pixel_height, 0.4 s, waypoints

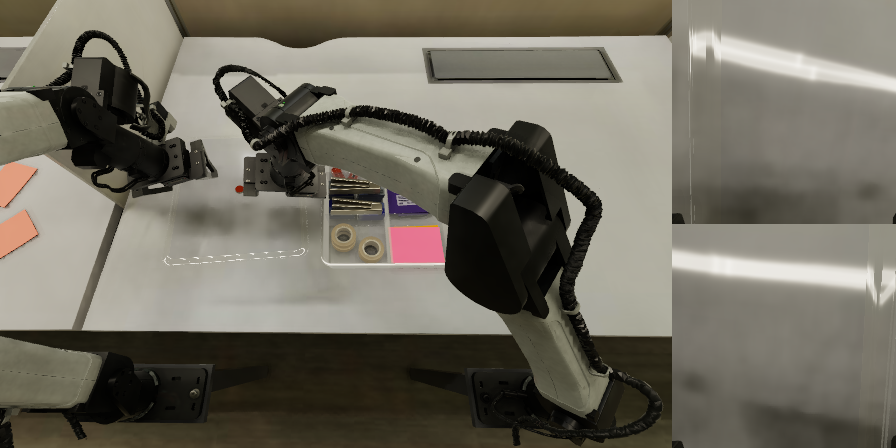R -106 491 297, -25 95 19, 97 23 9, 94. L -283 473 312, 17 95 28, 96 -22 16, 94. Camera 548, -1 91 42, 100 1 0

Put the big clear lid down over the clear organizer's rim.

R297158157507497512501 L213164135503503494499
